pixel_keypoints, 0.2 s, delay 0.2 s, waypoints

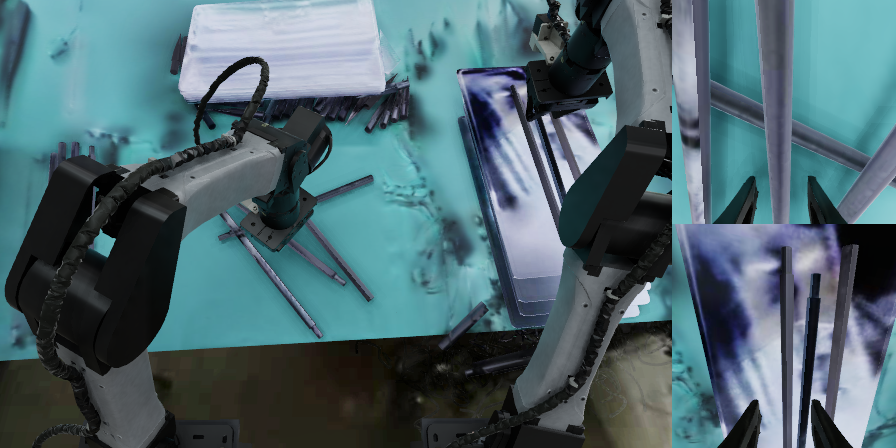R 313 -168 716, 2 31 95, 99 -11 2, 37. L -86 17 756, -7 39 92, 61 -71 35, 38. Camera 709, 1 -43 -90

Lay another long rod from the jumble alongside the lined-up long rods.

R744256494687333496727327496 L440466501456498500434533502
